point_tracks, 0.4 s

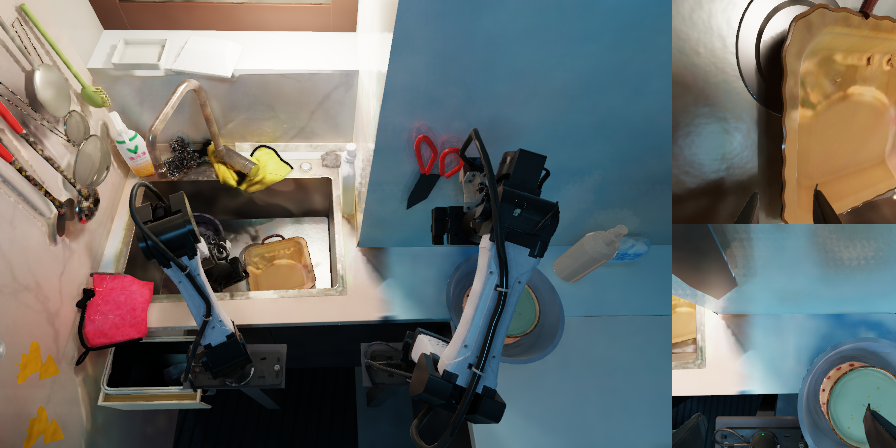R 231 7 715, -2 5 100, 100 -1 3, 92. L -281 158 1135, 34 24 91, 89 -40 -22, 30. Camera 1134, 3 -51 -86
0: (486.6, 225.1, 0.595)
1: (430.0, 228.1, 0.713)
2: (489.4, 227.6, 0.716)
10: (216.2, 272.2, 1.026)
11: (248.5, 274.0, 1.130)
12: (234.4, 280.3, 1.141)

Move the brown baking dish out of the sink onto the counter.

10: (221.7, 274.2, 1.056)
11: (254.4, 274.6, 1.156)
12: (241.8, 280.9, 1.170)
